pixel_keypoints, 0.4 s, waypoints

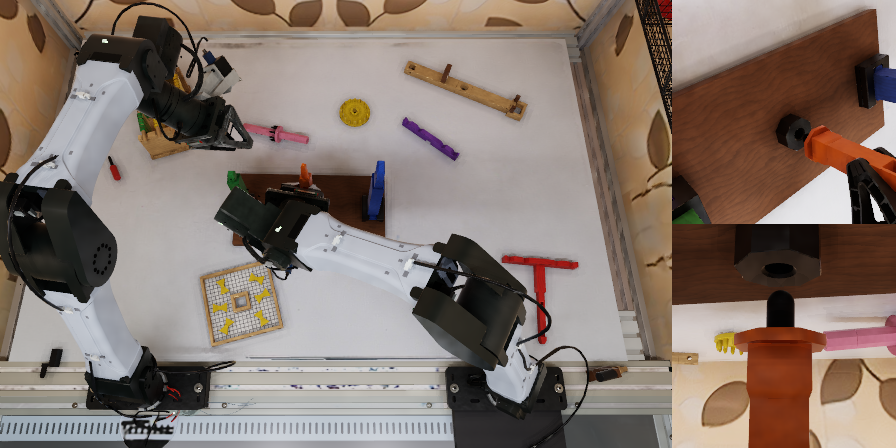R -52 -60 812, 15 -49 86, -98 -18 7, 18. L -164 -136 774, 62 30 73, 76 2 -65, 42. Camera 856, 0 -33 -94

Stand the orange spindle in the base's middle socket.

R455500505476452505466450504 L342328501416376498391382502
